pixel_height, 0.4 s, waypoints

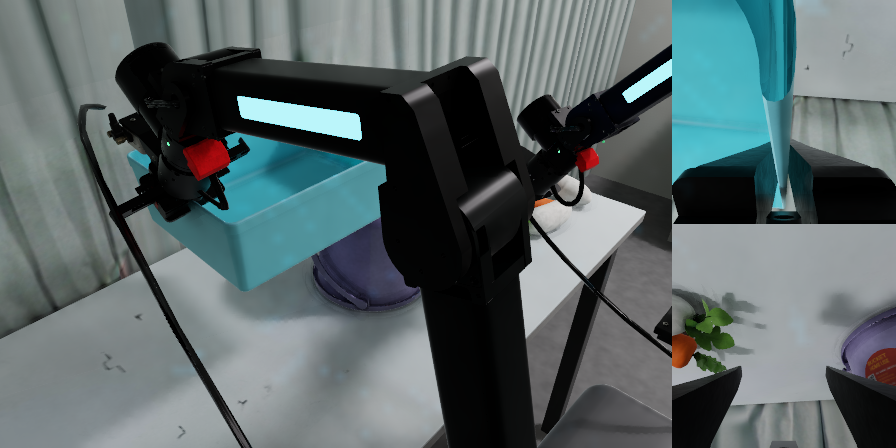R 302 530 872, -32 86 40, -79 -1 -61, 74. L -193 356 590, -33 78 53, -73 14 -67, 3. Camera 648, 0 54 84, 100 1 0

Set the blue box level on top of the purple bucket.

R539180115498502497502 L244180294500496504497
